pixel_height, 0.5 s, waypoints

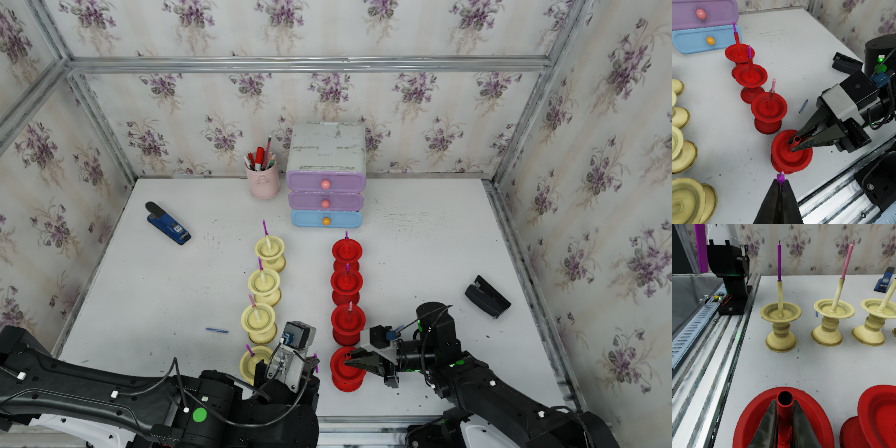R 37 759 274, -97 26 3, 4 1 100, 11. L -36 644 224, 46 54 70, 88 -14 -46, 3. Camera 861, 1 77 63, 100 -1 0

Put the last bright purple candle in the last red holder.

R351359102500500500495 L326364202523515499497
